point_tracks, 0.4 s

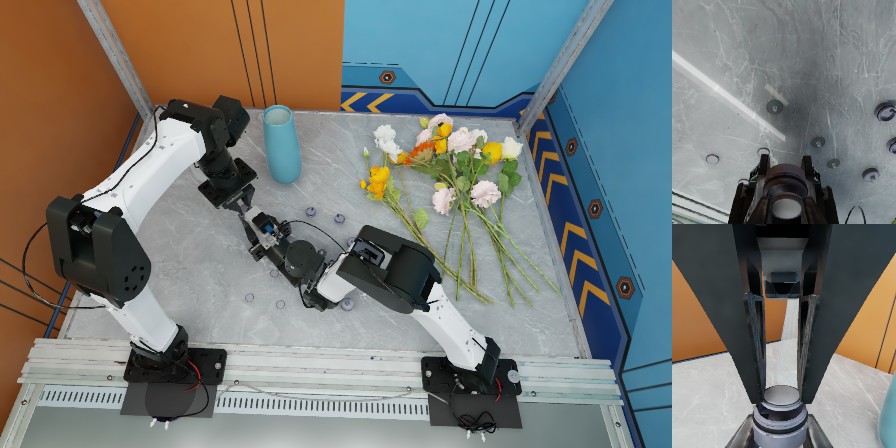R -195 -20 834, -68 -70 22, 73 -63 26, 25. L -200 -39 804, 11 51 85, 72 -64 28, 18. Camera 837, 2 -51 -86
0: (282.8, 254.2, 0.807)
1: (239.2, 221.5, 0.828)
2: (255.6, 208.7, 0.839)
10: (220.8, 170.1, 0.701)
11: (248.9, 200.1, 0.809)
12: (234.8, 211.3, 0.799)

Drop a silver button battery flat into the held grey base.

0: (282.7, 254.2, 0.807)
1: (243.7, 217.8, 0.831)
2: (251.0, 212.1, 0.836)
10: (220.7, 170.1, 0.701)
11: (252.4, 197.2, 0.812)
12: (230.9, 214.2, 0.796)
